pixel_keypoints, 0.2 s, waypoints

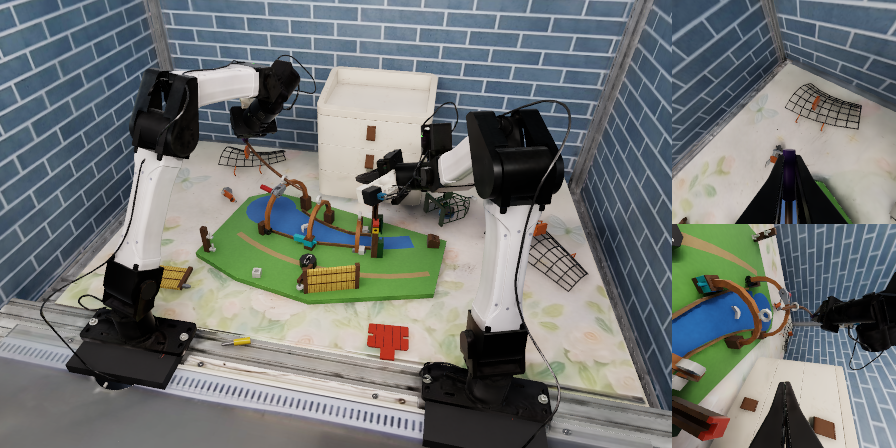R 58 -100 1012, -84 -2 54, -23 -89 -39, 0. L -228 -224 1140, -48 17 86, 85 -15 51, 12. Camera 704, 0 -79 -62

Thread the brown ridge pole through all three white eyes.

R577429500527438500525425500 L426340492412366489403366494
